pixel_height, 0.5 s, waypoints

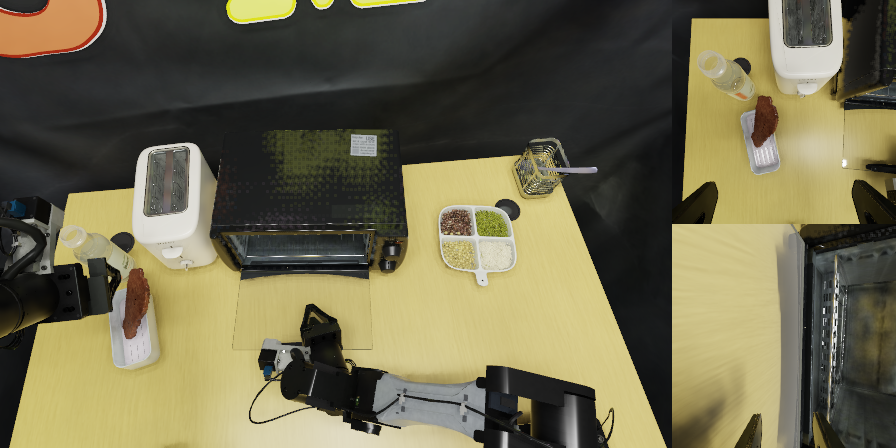R -58 770 178, -31 45 84, -1 -88 47, 35. L -357 519 168, -5 87 49, 99 -1 11, 92. Camera 835, -1 90 44, 100 1 0

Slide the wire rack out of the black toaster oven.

R310308083502500501501 L080281316
